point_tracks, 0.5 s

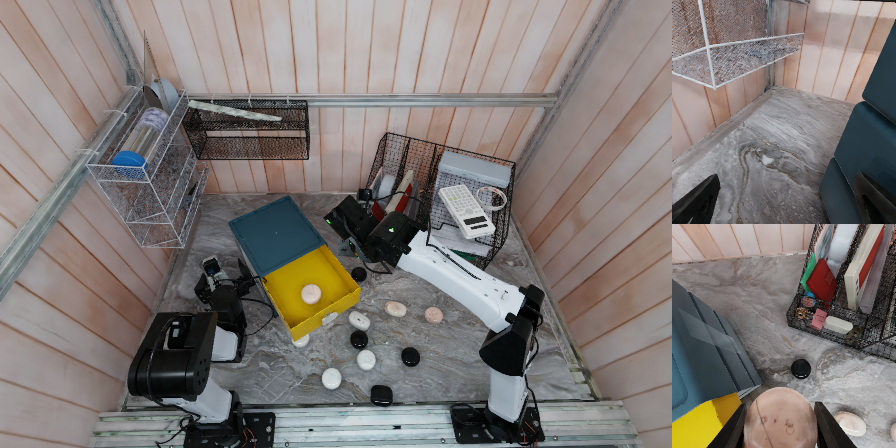R 49 36 787, -8 -4 100, 99 7 8, 48. L -311 126 899, -40 -61 69, 91 -36 20, 97. Camera 888, 0 -63 -78
0: (364.8, 244.0, 0.668)
1: (342.6, 238.0, 0.785)
2: (370.5, 240.0, 0.790)
10: (230.2, 303.9, 0.817)
11: (243.1, 261.7, 0.911)
12: (201.3, 278.5, 0.887)

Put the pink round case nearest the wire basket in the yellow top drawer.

0: (338.7, 259.0, 0.630)
1: (318.0, 249.6, 0.745)
2: (345.4, 250.7, 0.753)
10: (230.1, 303.9, 0.817)
11: (243.1, 261.7, 0.911)
12: (201.2, 278.5, 0.887)
